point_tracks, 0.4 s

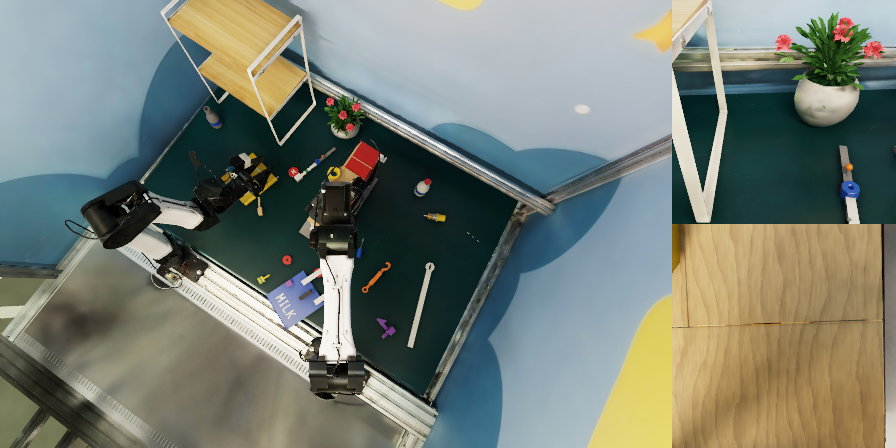R -12 -39 829, -6 -29 96, 77 59 23, 76. L -218 -181 939, 69 -69 24, 73 66 -20, 44. Camera 1007, 1 -21 -98
0: (334.2, 222.1, 0.715)
1: (317.6, 198.5, 0.818)
2: (345.2, 220.0, 0.840)
10: (234.4, 190.5, 0.910)
11: (271.8, 171.0, 0.933)
12: (257.4, 158.0, 0.946)

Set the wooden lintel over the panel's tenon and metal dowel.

0: (343.4, 224.2, 0.706)
1: (330.5, 200.1, 0.812)
2: (354.0, 220.7, 0.829)
10: (235.4, 189.0, 0.906)
11: (273.0, 169.3, 0.924)
12: (258.4, 155.8, 0.937)
